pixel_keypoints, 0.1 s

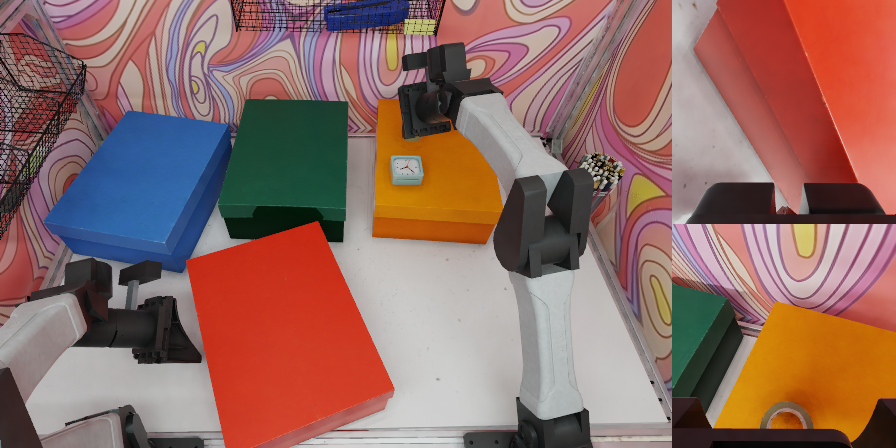R 166 -193 915, -21 -16 96, 96 -20 17, 41. L -237 226 721, 65 23 72, 76 -23 -61, 0. Camera 768, 1 -60 -80

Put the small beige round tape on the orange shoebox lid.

R597366516565372517587366513 L288701500364701498355701502
